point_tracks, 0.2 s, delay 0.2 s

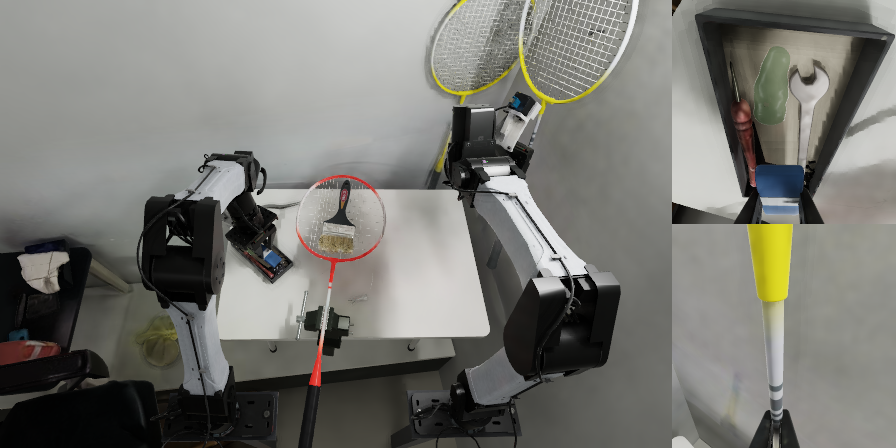R 360 -136 760, 83 -23 51, 55 54 -64, 6. L -165 59 914, 17 65 74, 61 -66 44, 26. Camera 859, 3 -53 -85
0: (485.7, 161.9, 0.698)
1: (520.2, 149.6, 0.768)
2: (531.8, 155.3, 0.751)
10: (246.0, 214.8, 0.826)
11: (270.6, 243.2, 0.924)
12: (256.9, 257.0, 0.904)

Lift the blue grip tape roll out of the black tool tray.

0: (480.9, 171.3, 0.608)
1: (495.1, 179.2, 0.711)
2: (506.6, 181.6, 0.699)
10: (257.0, 202.6, 0.770)
11: (279.0, 233.5, 0.871)
12: (264.5, 244.2, 0.858)
